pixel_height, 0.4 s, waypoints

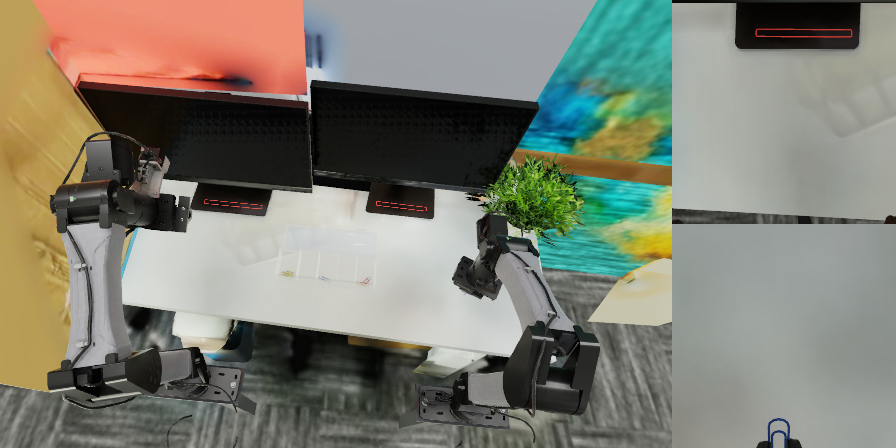R 345 883 338, 3 100 7, 87 1 -49, 8. L -329 661 409, 2 88 48, 100 2 -8, 91. Camera 966, 2 86 51, 100 -2 0

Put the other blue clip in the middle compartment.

R403290109508523503494 L165213305500500500501
